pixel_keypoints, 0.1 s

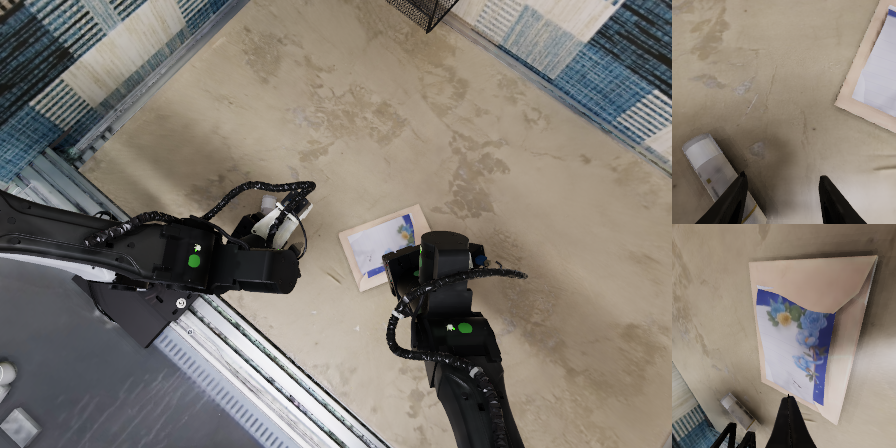R 99 59 707, -20 -31 93, 28 89 35, 0. L -84 22 732, 39 -23 89, 73 67 -15, 51. Camera 771, 1 -22 -98

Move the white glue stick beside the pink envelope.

L407559477458527485423502482
